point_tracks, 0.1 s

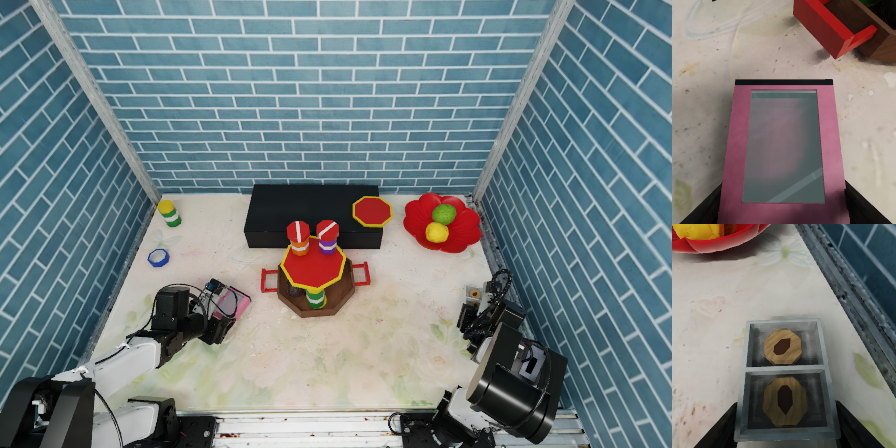R 382 237 916, 19 -18 97, 97 21 -15, 62. L -305 244 895, 31 2 95, 89 36 -29, 70. Camera 890, 1 -64 -77
0: (487.2, 332.4, 0.800)
1: (460.9, 307.1, 0.922)
2: (491.8, 314.7, 0.910)
10: (188.9, 327.8, 0.780)
11: (235.0, 323.2, 0.881)
12: (208.4, 308.3, 0.908)

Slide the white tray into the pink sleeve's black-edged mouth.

0: (488.7, 331.0, 0.783)
1: (459.7, 306.8, 0.903)
2: (485.9, 310.9, 0.898)
10: (185.2, 326.2, 0.760)
11: (233.3, 322.5, 0.856)
12: (212.2, 307.0, 0.884)
